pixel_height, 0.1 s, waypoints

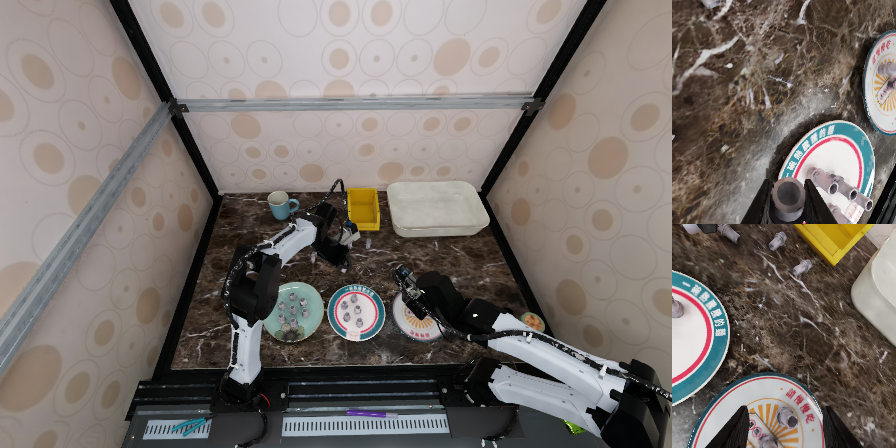R 214 739 355, -23 68 69, 71 -37 60, 48. L 33 787 459, 56 83 -7, 60 -46 -66, 22. Camera 877, 0 78 62, 100 0 0

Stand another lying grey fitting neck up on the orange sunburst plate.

R388273154551498475499 L372260121421454468490
